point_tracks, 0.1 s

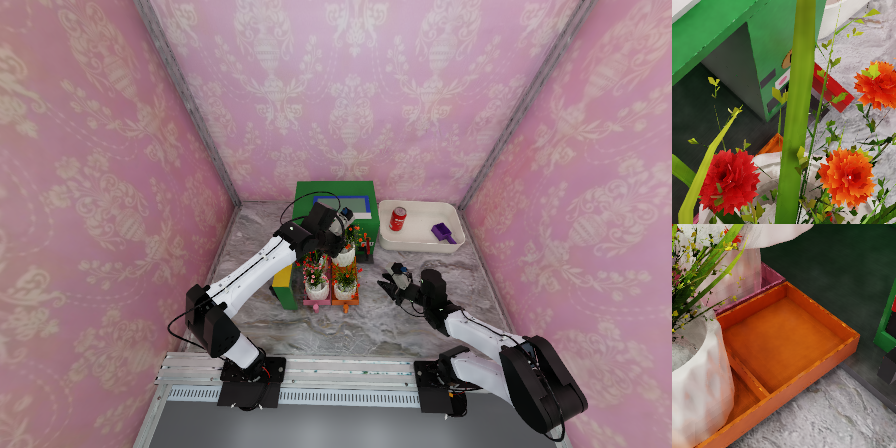R 166 198 825, -73 -21 65, 62 -60 50, 31. L 16 58 775, 48 11 87, 70 55 -45, 20. Camera 889, 0 -63 -78
0: (414.9, 293.6, 0.746)
1: (379.0, 285.0, 0.812)
2: (386.5, 274.7, 0.837)
10: (321.6, 239.6, 0.671)
11: (345.0, 245.0, 0.766)
12: (336.5, 238.0, 0.784)

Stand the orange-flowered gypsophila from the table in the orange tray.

0: (414.9, 293.6, 0.746)
1: (379.1, 284.9, 0.812)
2: (386.4, 274.8, 0.837)
10: (322.5, 242.5, 0.688)
11: (346.5, 243.1, 0.783)
12: (338.9, 236.9, 0.799)
